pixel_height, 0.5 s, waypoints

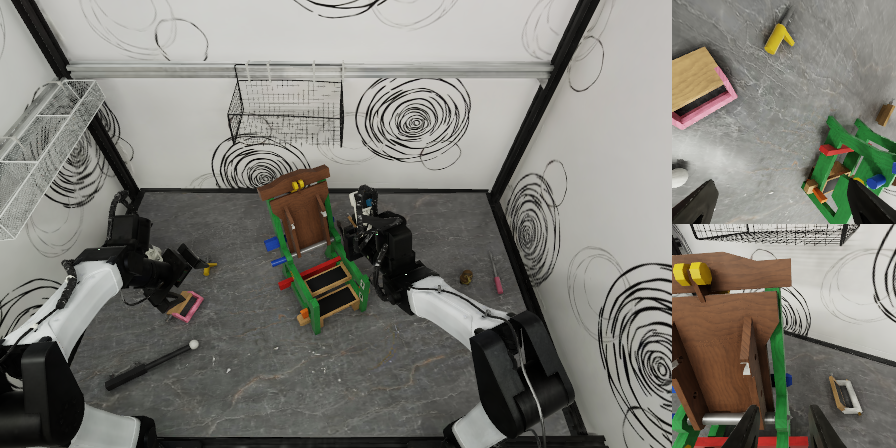R 34 667 560, -48 26 84, 88 5 48, 34. L -320 758 459, 35 85 39, 58 -53 62, 92. Camera 897, 1 77 64, 100 -1 0

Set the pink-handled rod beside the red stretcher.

R433251145457525495505 L180296062446456534501
